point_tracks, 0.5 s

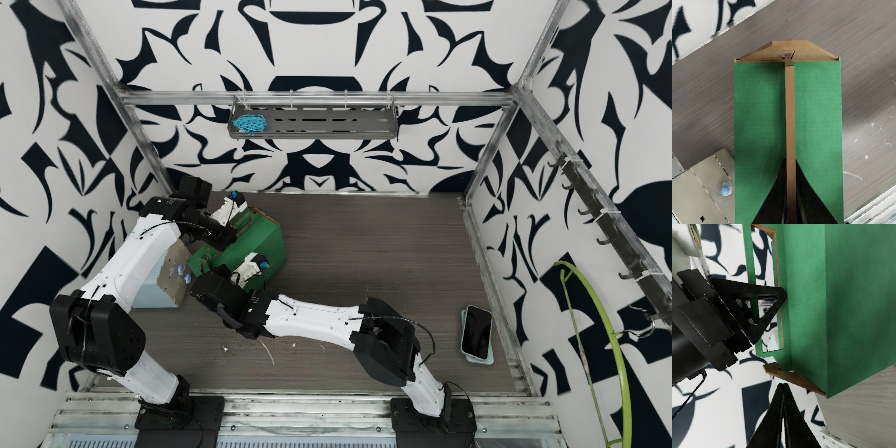R -296 117 770, -54 -34 77, 29 79 54, 0. L -282 40 857, 24 27 93, 83 44 -34, 6. Camera 914, 1 -62 -78
0: (227.8, 297.6, 0.677)
1: (212.1, 269.2, 0.764)
2: (216.2, 275.0, 0.775)
10: (203.8, 227.3, 0.746)
11: (235.3, 240.9, 0.853)
12: (228.5, 236.6, 0.862)

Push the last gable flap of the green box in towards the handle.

0: (255.6, 308.9, 0.643)
1: (230.2, 278.4, 0.722)
2: (233.9, 284.3, 0.733)
10: (203.8, 227.3, 0.746)
11: (234.6, 240.4, 0.854)
12: (229.3, 237.1, 0.861)
